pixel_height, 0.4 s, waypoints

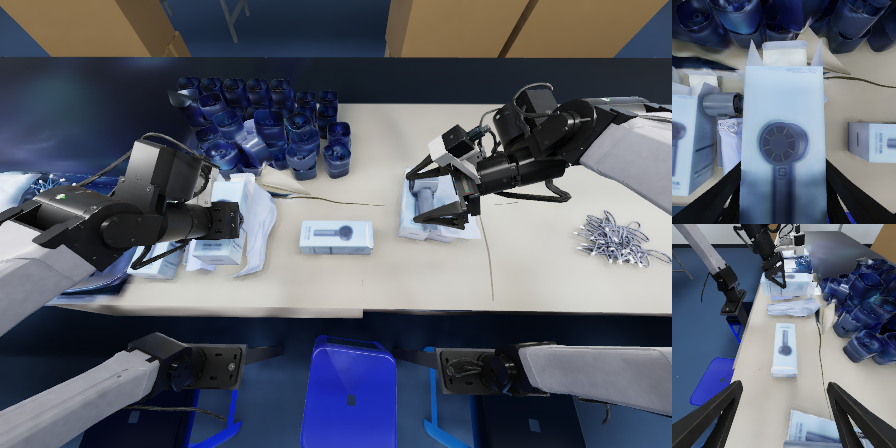R 145 335 234, -86 50 2, 2 0 100, 91. L -243 414 226, -1 87 49, 100 0 2, 70. Camera 555, 0 89 46, 100 1 0

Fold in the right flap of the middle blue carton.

R417195220500500500501 L245216162501544500497
